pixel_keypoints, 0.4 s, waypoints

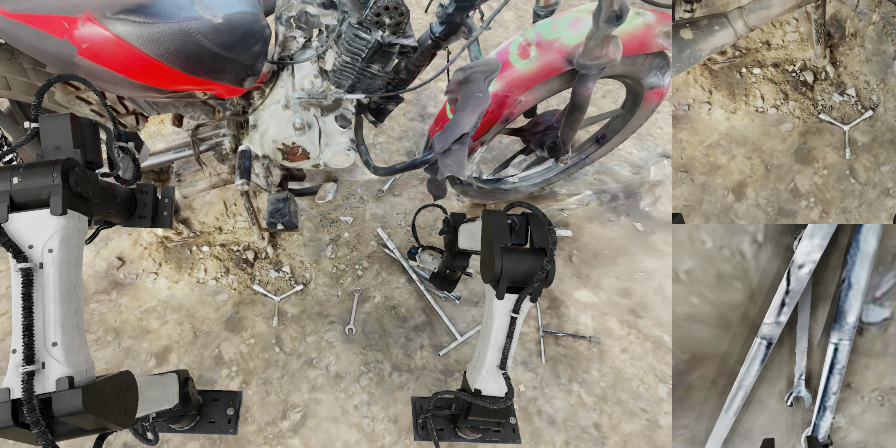R 288 168 1054, -1 56 83, 57 -68 46, 13. L -326 -25 666, 2 6 100, 100 3 -2, 94. Camera 1048, 2 -53 -85

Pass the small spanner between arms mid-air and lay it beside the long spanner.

R612572545599605544603594540 L271466500
